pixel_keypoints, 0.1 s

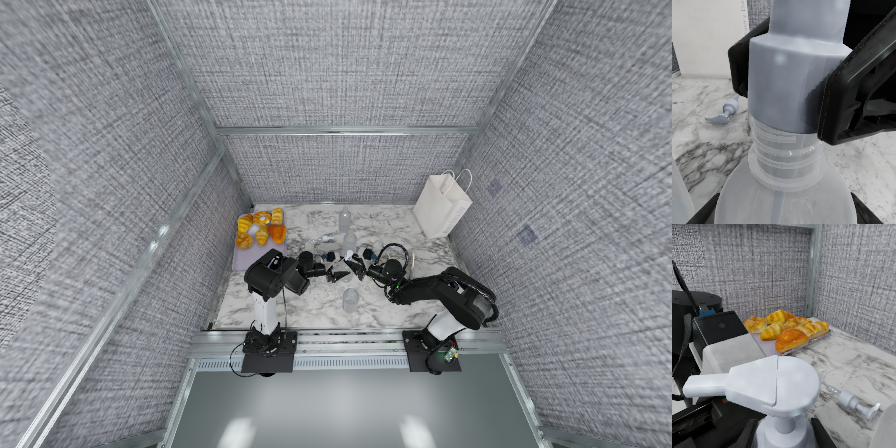R 50 138 806, -87 -40 31, 50 -69 52, 29. L 42 181 864, 98 -9 20, 19 77 -61, 64. Camera 905, 0 -62 -79

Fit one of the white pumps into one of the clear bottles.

R538570514508557523513547515 L482568501512575505507553496
